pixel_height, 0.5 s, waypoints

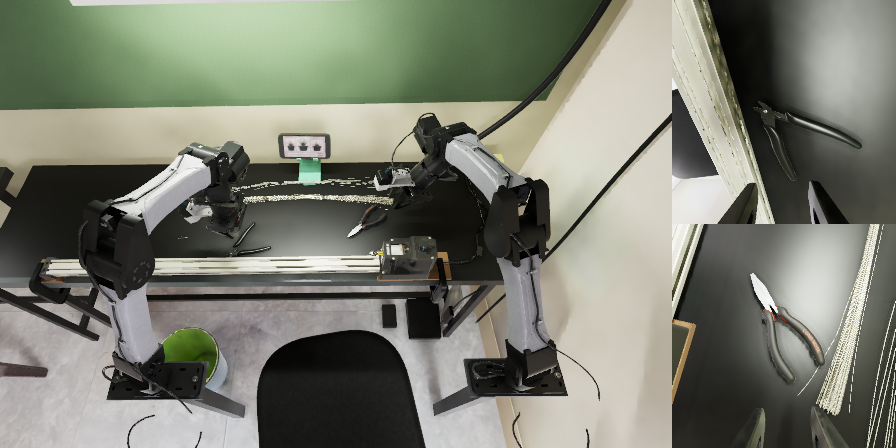R 143 830 568, -52 85 -9, -23 -3 97, 33. L -267 825 474, 2 99 -11, 12 10 99, 37. Camera 909, -1 86 51, 100 2 0

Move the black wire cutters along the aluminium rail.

R388207064493483503499 L242237068492487497499
